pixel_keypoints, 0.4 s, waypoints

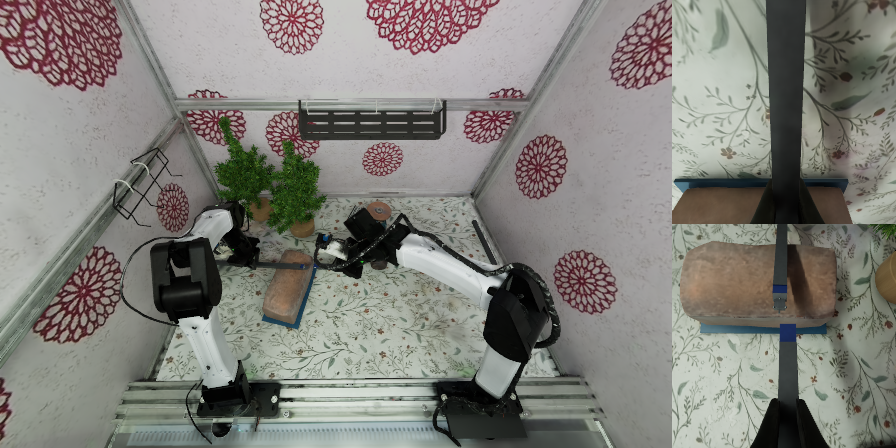R 1 124 725, -57 41 71, 22 -76 61, 14. L -277 138 834, 15 66 73, 24 -74 62, 14. Camera 795, 0 -63 -77

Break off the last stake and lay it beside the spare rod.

R525543496499567502501559490 L404529501420557498417563509
